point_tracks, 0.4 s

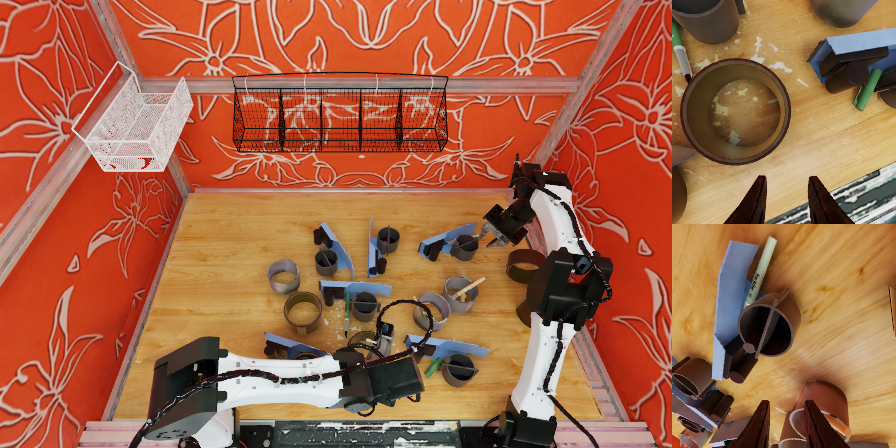R 403 43 964, -26 51 82, 67 71 -23, 26. L 93 326 775, 26 24 93, 93 20 -31, 31. Camera 894, 0 -64 -77
0: (515.6, 216.7, 0.866)
1: (479.4, 234.1, 0.969)
2: (492.4, 246.3, 0.959)
10: (369.1, 384.4, 0.663)
11: (390.3, 378.6, 0.767)
12: (367.7, 370.8, 0.783)

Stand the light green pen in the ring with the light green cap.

0: (522.2, 210.4, 0.903)
1: (487.3, 221.0, 1.015)
2: (493.9, 233.1, 1.006)
10: (401.1, 396.8, 0.656)
11: (423.5, 382.7, 0.758)
12: (402.7, 367.5, 0.776)
